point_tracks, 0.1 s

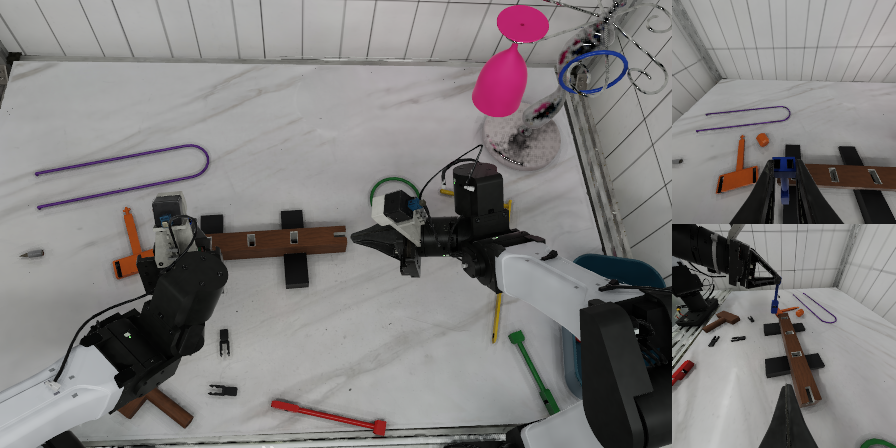R 34 21 789, -96 2 27, 10 -90 43, 0. L -210 5 744, -16 -68 72, 99 -10 13, 19. Camera 849, 6 -42 -90
0: (441.5, 237.0, 0.756)
1: (358.5, 244.4, 0.785)
2: (359.6, 232.1, 0.793)
10: (181.5, 294.1, 0.658)
11: (199.7, 226.4, 0.747)
12: (170.8, 229.2, 0.742)

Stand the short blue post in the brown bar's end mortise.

10: (189.9, 290.9, 0.669)
11: (203.6, 213.9, 0.739)
12: (183.6, 215.3, 0.737)
